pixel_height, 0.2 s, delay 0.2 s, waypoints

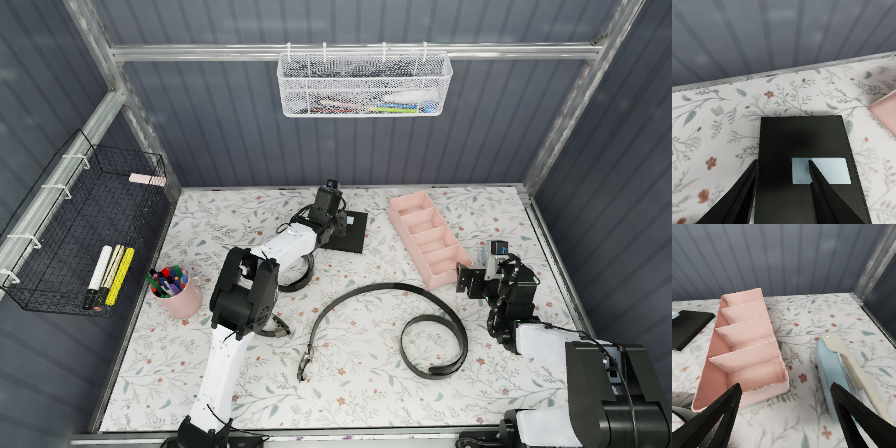R 345 801 500, -4 42 91, 100 4 3, 94. L -21 836 691, 15 66 74, 98 0 -20, 50. Camera 898, -1 78 62, 100 1 0

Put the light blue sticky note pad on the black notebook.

R478267097 L335218044503496500489
